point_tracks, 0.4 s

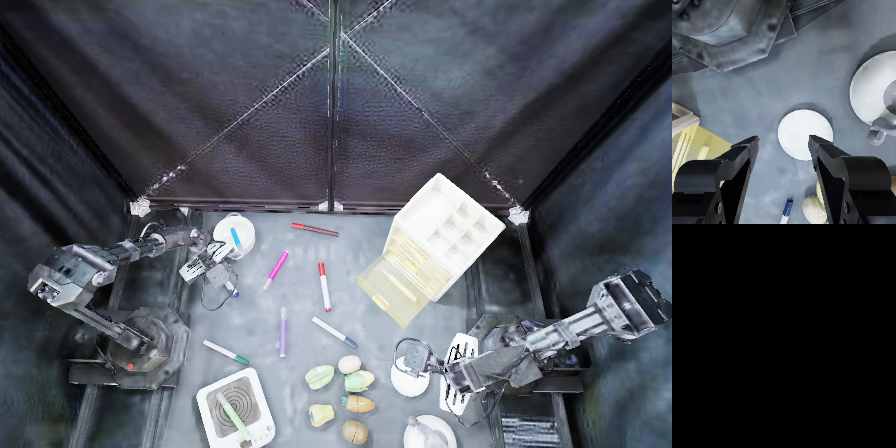R 259 328 899, 9 32 94, -32 91 -28, 41. L -333 147 1168, 17 58 80, 76 -59 27, 13. Camera 1134, 3 -44 -90
0: (464.1, 373.8, 0.785)
1: (456.0, 358.4, 0.907)
2: (449.3, 386.2, 0.890)
10: (202.6, 253.2, 1.072)
11: (225.3, 271.2, 1.173)
12: (215.7, 278.5, 1.164)

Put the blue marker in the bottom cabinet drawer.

0: (468.9, 381.2, 0.777)
1: (459.5, 365.2, 0.899)
2: (454.0, 394.2, 0.880)
10: (202.0, 256.4, 1.073)
11: (222.3, 276.4, 1.170)
12: (216.4, 280.7, 1.165)
